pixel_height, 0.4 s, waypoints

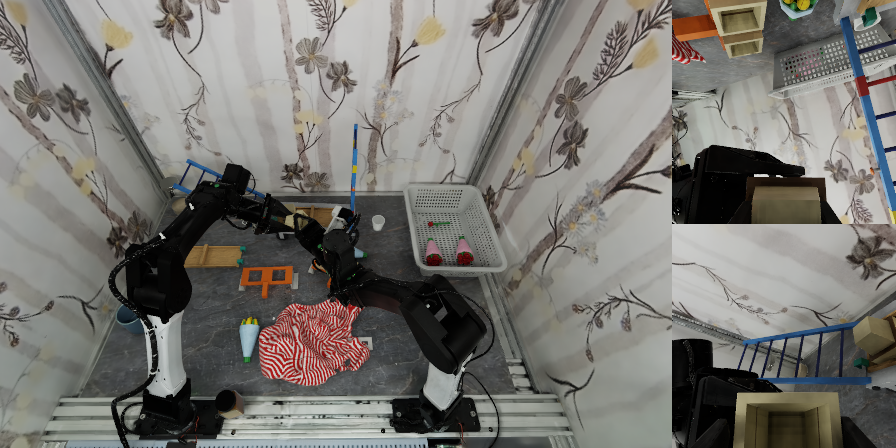R -90 657 542, -54 5 84, 37 91 18, 55. L -125 670 553, 91 40 -4, 15 -25 96, 35. Camera 891, 0 77 63, 100 0 0

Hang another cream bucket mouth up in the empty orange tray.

R304223232500500499483 L291223221500500500491
